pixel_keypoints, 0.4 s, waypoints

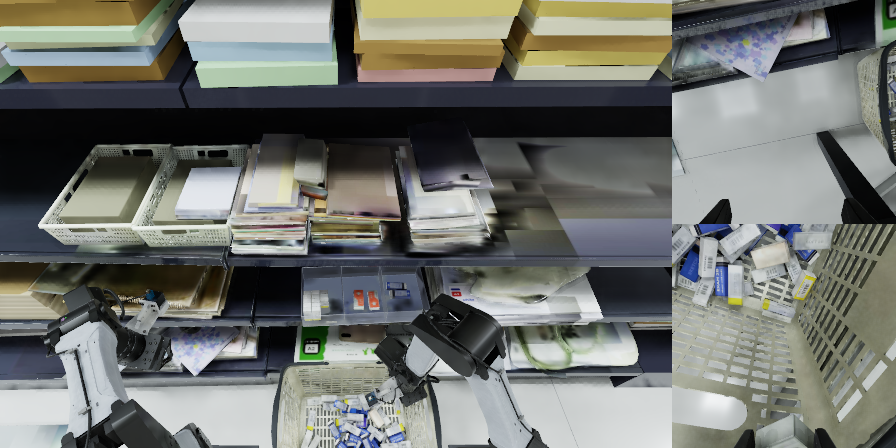R 190 461 985, 6 57 82, -37 -75 55, 33. L -392 281 756, 5 48 88, 98 13 -13, 62. Camera 882, 0 -65 -76

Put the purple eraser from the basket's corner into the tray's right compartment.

R595700386578715417579694403 L288680500337699501304690499
